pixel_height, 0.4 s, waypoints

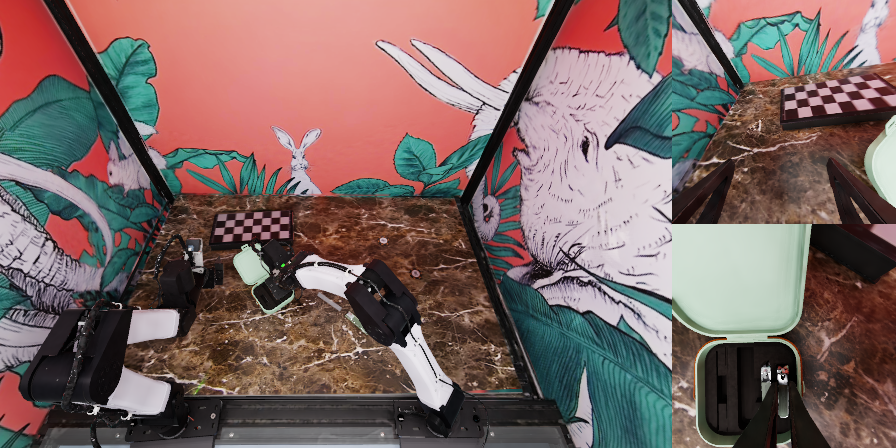R -147 839 454, -27 90 34, 78 0 62, 10. L -376 762 487, -15 38 91, 98 19 8, 91. Camera 869, 1 77 64, 100 -2 0

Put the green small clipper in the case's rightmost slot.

R283285025499500499494 L201260108
